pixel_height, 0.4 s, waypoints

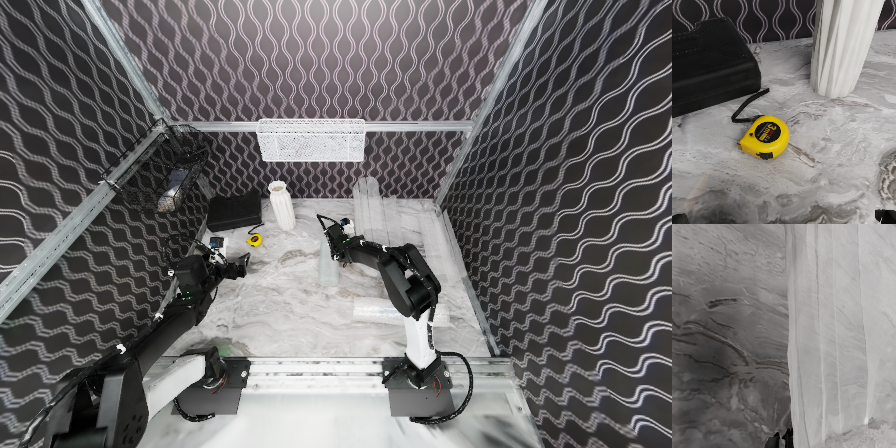R 104 739 494, 46 61 64, 82 -58 -4, 3. L -358 664 396, 16 39 91, 98 0 -17, 94. Camera 800, 0 78 63, 100 0 0

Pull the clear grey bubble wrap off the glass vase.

R361246043499500500537 L235254136500500500501
